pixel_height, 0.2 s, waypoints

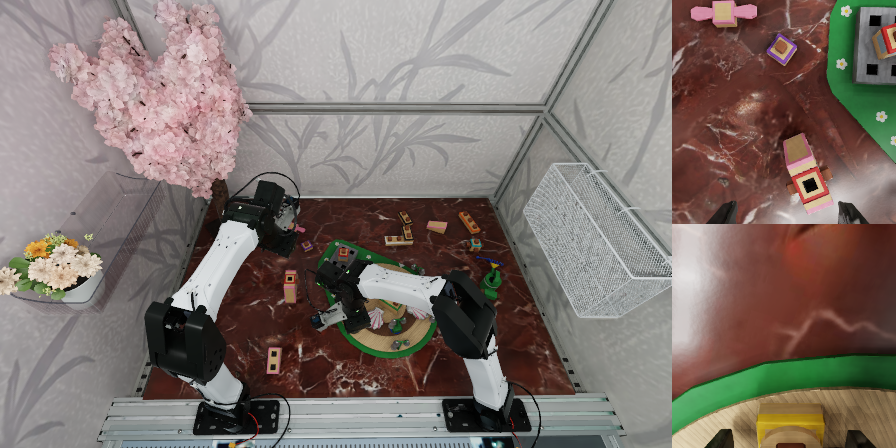R 48 856 358, 1 100 0, -33 0 94, 57. L -138 682 499, 14 90 40, 91 4 -40, 49. Camera 882, 0 77 64, 100 0 0

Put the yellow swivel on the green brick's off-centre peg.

R352322023499501499501 L284245199500500500501
